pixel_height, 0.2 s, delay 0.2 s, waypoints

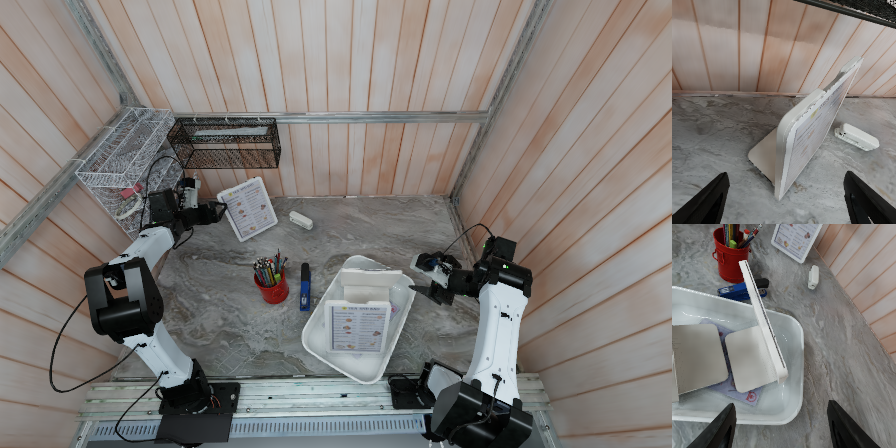R 202 629 347, -65 58 49, 39 -29 87, 66. L -415 690 639, 31 48 82, 94 -27 -20, 83. Camera 883, -1 77 63, 100 1 0

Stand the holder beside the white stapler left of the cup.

R418275253500500499501 L228203162499526500502
